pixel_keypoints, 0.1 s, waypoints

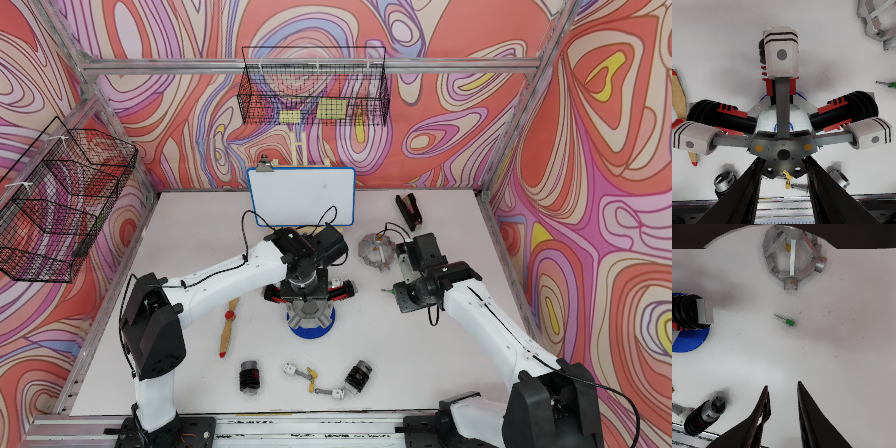R 175 175 832, -10 32 94, 96 -22 17, 27. L -67 165 826, 0 45 89, 100 -1 0, 41. Camera 881, 0 -64 -77

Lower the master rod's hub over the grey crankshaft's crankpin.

R590598500562613499582604501 L467581502477604502468604502
